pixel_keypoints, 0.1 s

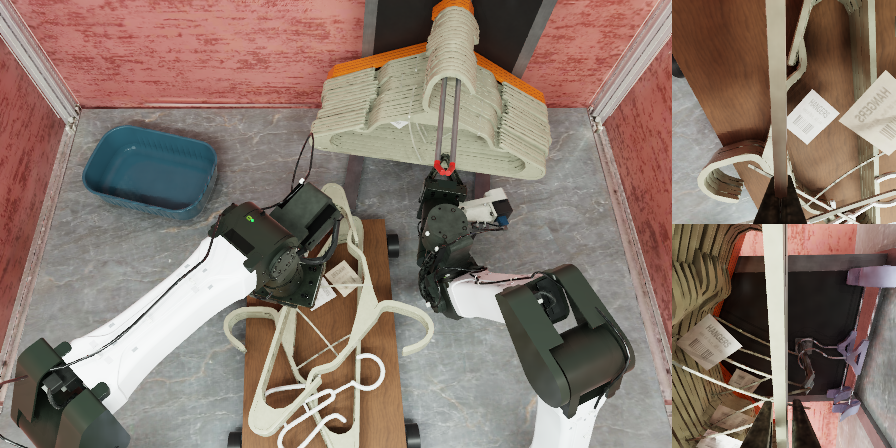R 186 -104 899, 17 -87 46, -2 47 88, 16. L -67 101 795, 7 34 94, 97 22 -15, 4. Camera 913, 1 -45 -89

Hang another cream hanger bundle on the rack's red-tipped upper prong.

R602502507611393488603430526 L423574459447617460435612460
